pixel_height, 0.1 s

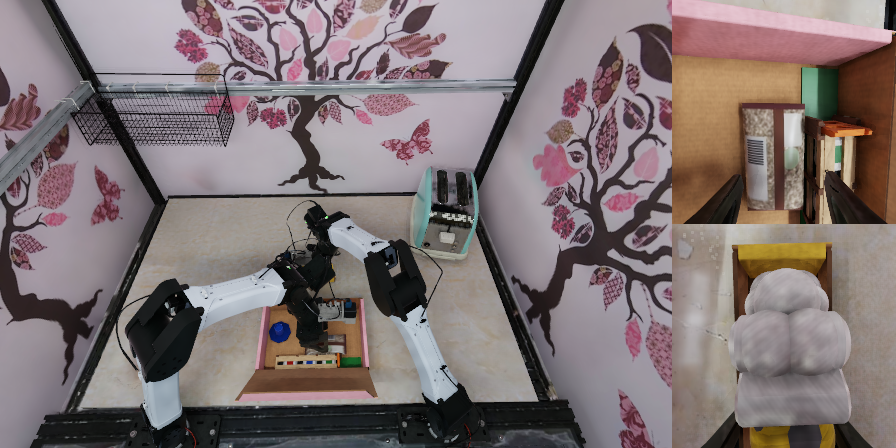R -76 864 541, -37 92 -8, -20 0 98, 53. L -29 820 332, 37 91 -20, 3 -23 -97, 60. Camera 879, 0 76 65, 100 0 0

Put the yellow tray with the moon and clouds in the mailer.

R310274020501500500494 L323324106505499498501
